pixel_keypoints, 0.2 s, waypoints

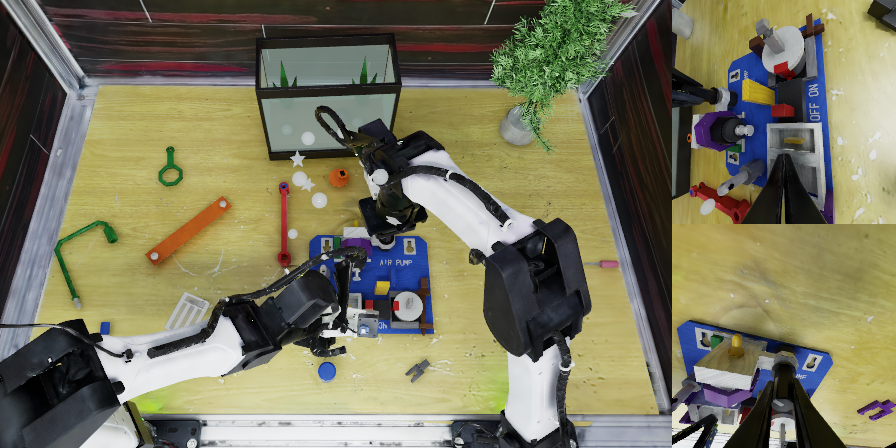R 93 12 862, -1 41 91, 96 -26 13, 20. L 4 144 825, 52 -2 86, -4 100 5, 0. Camera 857, 1 -42 -91

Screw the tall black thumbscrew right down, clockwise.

R559468503541510507560516498 L457654514493647516493631518
